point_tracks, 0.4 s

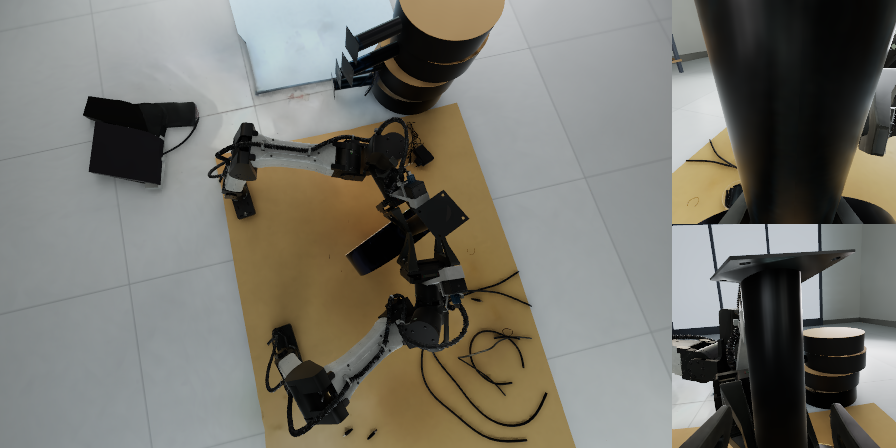R 189 26 501, -11 -99 -13, 99 -12 8, 63. L 185 7 546, 49 87 -6, -87 48 -9, 40. Camera 894, 0 -14 -99
0: (428.4, 289.6, 0.516)
1: (406.2, 238.5, 0.498)
2: (443.4, 233.5, 0.505)
10: (389.8, 182.4, 0.554)
11: (404.8, 233.2, 0.543)
12: (426.5, 220.8, 0.549)

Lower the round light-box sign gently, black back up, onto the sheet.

0: (428.7, 280.3, 0.497)
1: (404.8, 226.8, 0.481)
2: (443.8, 221.8, 0.485)
10: (389.3, 182.9, 0.558)
11: (411.4, 229.2, 0.550)
12: (418.6, 225.0, 0.552)
